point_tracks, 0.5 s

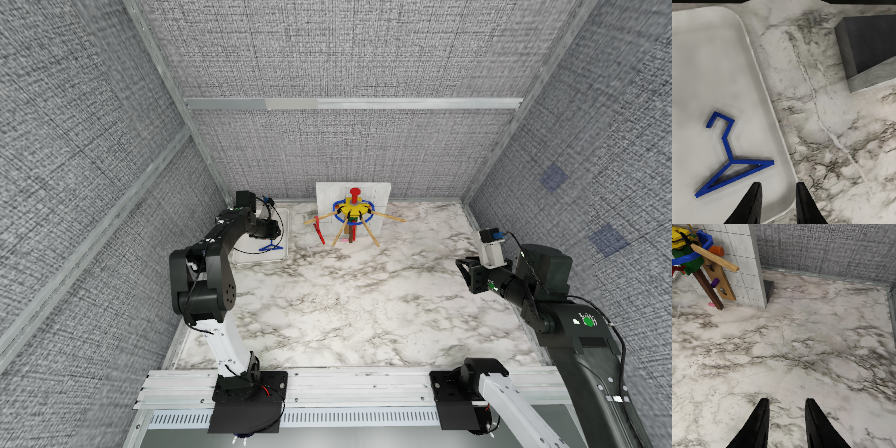R 338 100 595, -20 -24 95, 97 -18 16, 27. L -231 33 867, 29 19 94, 95 4 -30, 26. Camera 796, 0 -64 -77
0: (505.9, 284.4, 0.481)
1: (456.4, 263.8, 0.592)
2: (472.1, 260.1, 0.599)
10: (256.4, 227.1, 0.754)
11: (281.1, 233.0, 0.860)
12: (270.6, 232.3, 0.874)

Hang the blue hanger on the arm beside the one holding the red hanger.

0: (505.8, 284.5, 0.481)
1: (456.5, 263.8, 0.592)
2: (472.0, 260.2, 0.599)
10: (259.8, 219.0, 0.809)
11: (273.8, 235.0, 0.912)
12: (261.9, 236.0, 0.908)
